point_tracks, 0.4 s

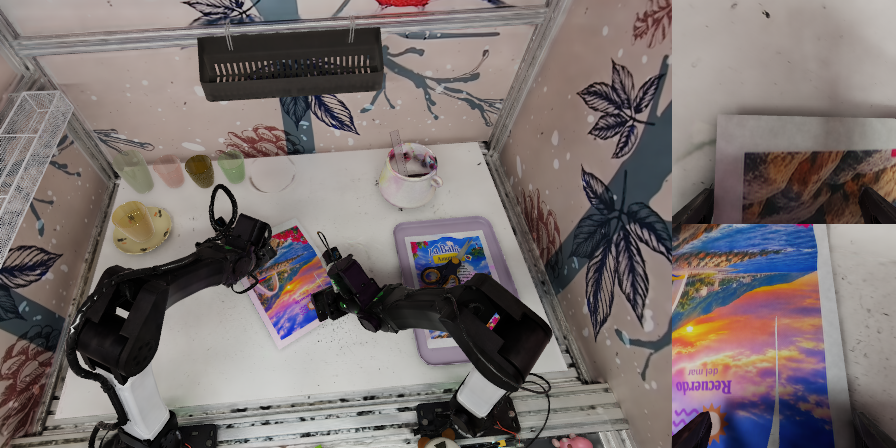R -12 167 947, -44 4 90, 85 -32 42, 88. L -223 88 1001, -12 5 99, 82 -56 13, 90. Camera 903, -1 -55 -83
0: (354.9, 300.1, 0.839)
1: (311.3, 302.4, 0.924)
2: (349.6, 284.8, 0.969)
10: (242.5, 261.0, 0.882)
11: (266.1, 246.4, 1.008)
12: (229.5, 271.4, 0.994)

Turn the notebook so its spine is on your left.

0: (352.0, 312.1, 0.824)
1: (311.3, 306.7, 0.919)
2: (353.8, 296.1, 0.955)
10: (250.7, 250.5, 0.893)
11: (281.5, 239.6, 1.012)
12: (242.2, 257.0, 1.014)
